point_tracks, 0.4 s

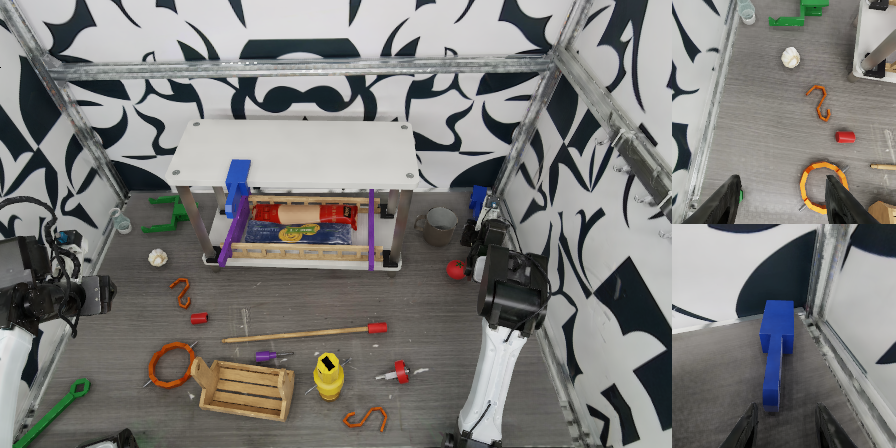R 399 -4 1096, 26 -47 85, 96 20 -19, 42. L -455 129 750, -10 7 99, 99 -10 10, 61. Camera 889, -1 -63 -77
0: (483.3, 245.0, 0.995)
1: (469.4, 220.5, 1.102)
2: (492.7, 224.9, 1.091)
10: (55.9, 300.3, 0.631)
11: (116.6, 290.0, 0.754)
12: (71.4, 294.8, 0.746)

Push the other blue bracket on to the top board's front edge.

0: (479.7, 241.3, 1.013)
1: (468.6, 214.5, 1.115)
2: (491.4, 219.5, 1.102)
10: (57.7, 302.3, 0.633)
11: (120.3, 292.7, 0.755)
12: (76.4, 296.6, 0.750)
